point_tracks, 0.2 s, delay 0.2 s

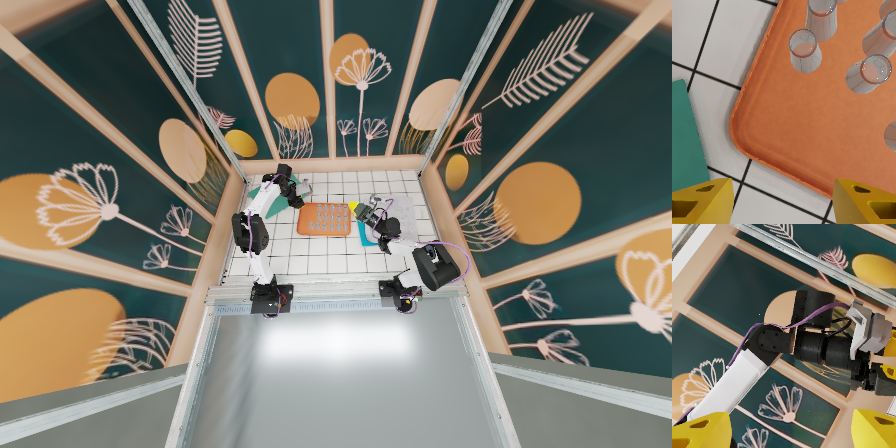R 66 -81 795, -80 -60 -3, -1 -4 100, 51. L -184 -126 985, 35 20 92, 37 87 -33, 44. Camera 946, -2 -49 -87
0: (374.2, 221.7, 0.799)
1: (352.4, 204.2, 0.759)
2: (350.8, 205.4, 0.831)
10: (287.5, 191.9, 0.875)
11: (302.8, 205.1, 0.975)
12: (299.1, 195.0, 0.996)

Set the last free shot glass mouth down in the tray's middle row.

0: (374.2, 221.7, 0.798)
1: (352.4, 204.2, 0.759)
2: (350.8, 205.4, 0.831)
10: (287.5, 191.7, 0.877)
11: (303.0, 204.7, 0.976)
12: (299.2, 194.4, 0.997)
